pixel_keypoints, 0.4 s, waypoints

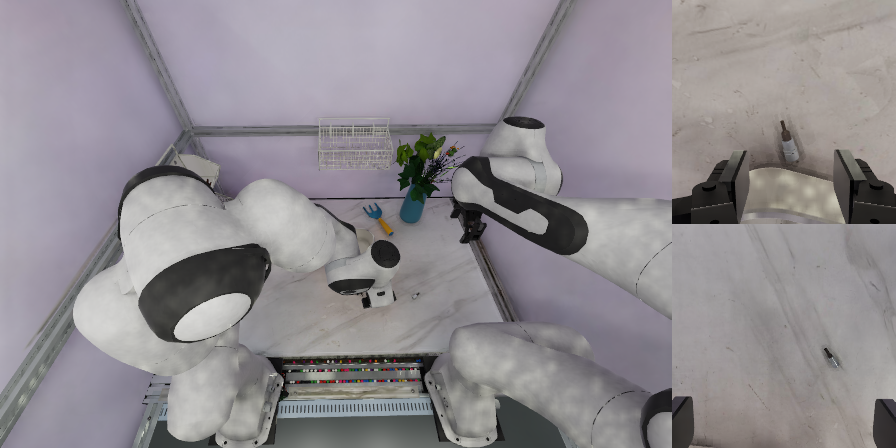R 357 12 732, 1 63 78, 0 78 -63, 85. L 98 222 851, -4 48 88, -97 18 -14, 42. Camera 893, 0 -63 -77

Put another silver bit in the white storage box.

L531592579518607570534602570
